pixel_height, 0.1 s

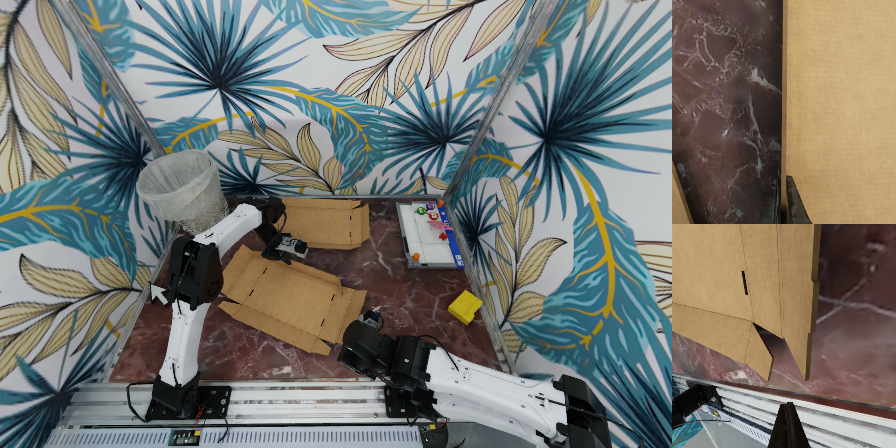R 29 727 133, -50 85 18, 78 53 -33, 0. L -154 747 430, 37 90 -21, -37 -7 -93, 3. Camera 798, 1 78 62, 100 -1 0

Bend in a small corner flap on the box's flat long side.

R341354077504500505500 L289261051500500500497
